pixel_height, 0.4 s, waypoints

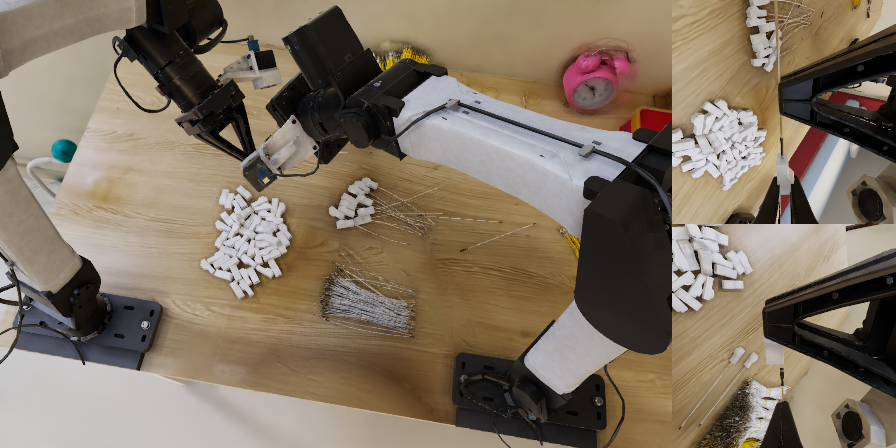R -67 549 393, -51 75 42, -59 -66 46, 0. L -117 554 348, 57 66 -49, 51 -75 -42, 9. Camera 704, 0 91 41, 100 0 0

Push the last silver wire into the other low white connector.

R281131151500497499499 L247155150500500500491
